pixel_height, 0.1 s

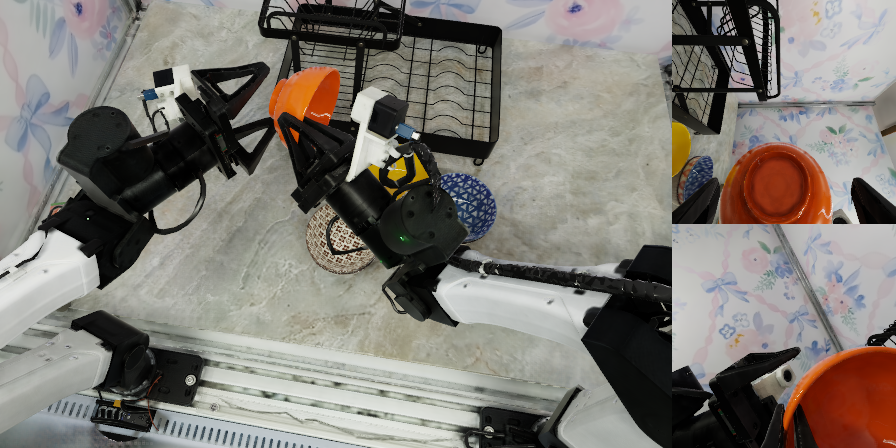R -51 416 319, -67 -32 68, 51 46 72, 7. L -90 435 366, 75 -2 66, -1 -100 -3, 93. Camera 718, 0 91 42, 100 0 0

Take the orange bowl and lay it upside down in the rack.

R292123302500500500493 L270095283502498501500
